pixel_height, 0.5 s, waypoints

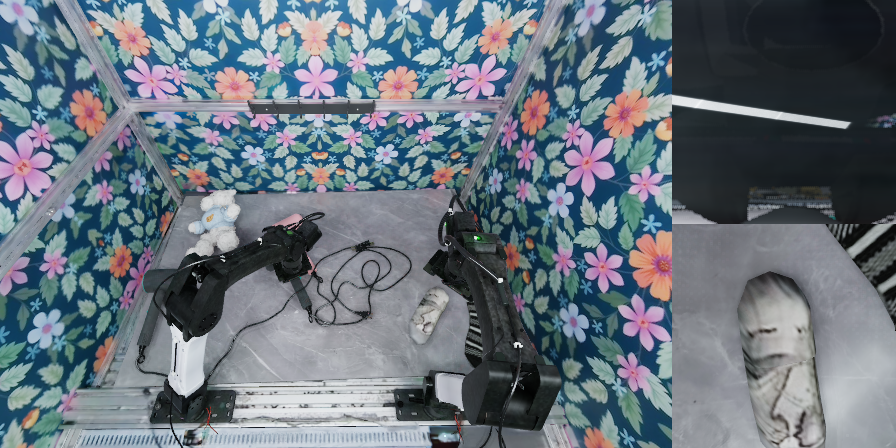R 303 696 361, 18 96 19, 72 0 -69, 89. L -133 830 457, -10 97 20, 91 1 42, 34. Camera 883, 0 78 62, 100 -1 0

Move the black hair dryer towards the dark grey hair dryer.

R450283187500500500501 L273271124506507504466
